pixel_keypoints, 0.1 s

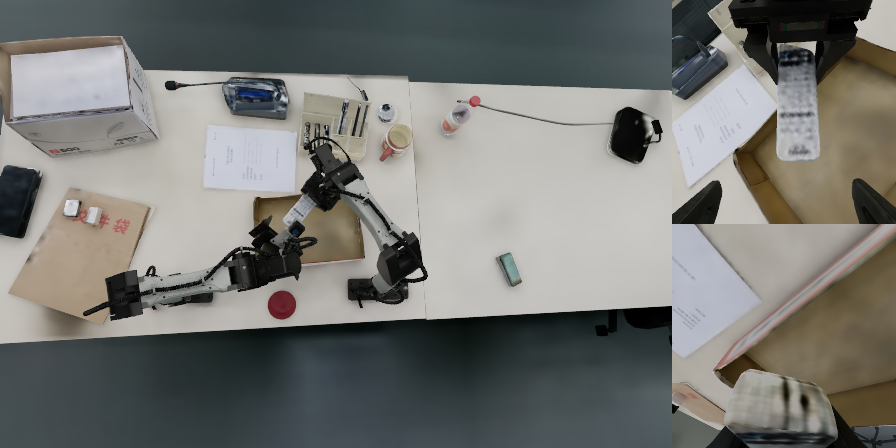R -73 -77 1219, -44 20 87, 72 66 22, 48. L -148 17 1138, 21 -58 79, 71 64 28, 94. Camera 1331, 14 -15 -98

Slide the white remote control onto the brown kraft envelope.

R492445492470457494476465487 L433551500
